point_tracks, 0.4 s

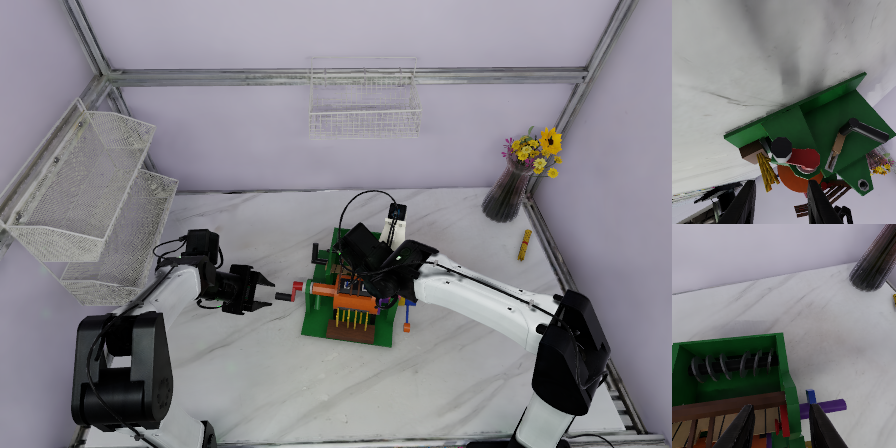R 122 58 831, 25 -21 95, 96 18 -21, 36. L -155 159 878, 65 26 71, 15 -96 22, 37. Camera 878, 0 -64 -77
0: (386.3, 268.8, 0.717)
1: (380.3, 248.4, 0.837)
2: (406.3, 253.5, 0.825)
10: (221.7, 286.3, 0.793)
11: (269.7, 281.6, 0.884)
12: (264.9, 307.0, 0.872)

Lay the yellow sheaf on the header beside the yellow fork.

0: (419.3, 257.2, 0.725)
1: (410.1, 245.7, 0.847)
2: (436.2, 250.9, 0.833)
10: (221.6, 286.2, 0.792)
11: (269.7, 281.3, 0.884)
12: (264.9, 307.1, 0.872)
